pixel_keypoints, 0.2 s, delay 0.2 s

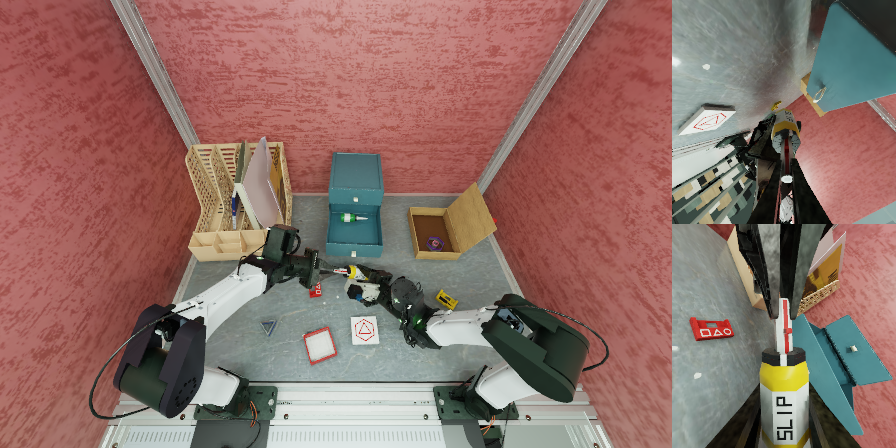R 67 149 757, -64 -43 64, 36 -90 -25, 38. L -4 132 717, 87 18 46, 18 -98 3, 13. Camera 799, 1 -63 -78

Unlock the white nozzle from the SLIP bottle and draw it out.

R553610495519577486522569499 L458564495499565492496576494
